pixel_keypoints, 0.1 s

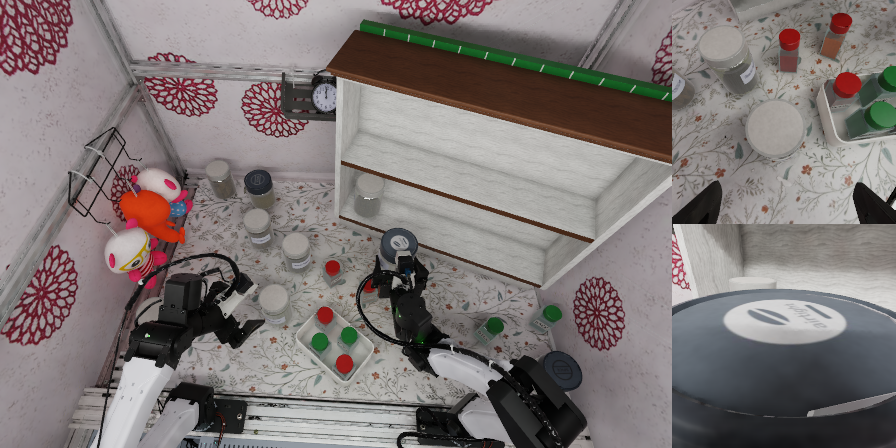R 149 89 893, -4 -79 62, 100 -4 2, 86. L -204 195 826, 54 0 84, 65 64 -41, 92. Camera 982, 1 -57 -82

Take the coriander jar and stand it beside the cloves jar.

R568605506547539510585543503 L373651524429654528397604523
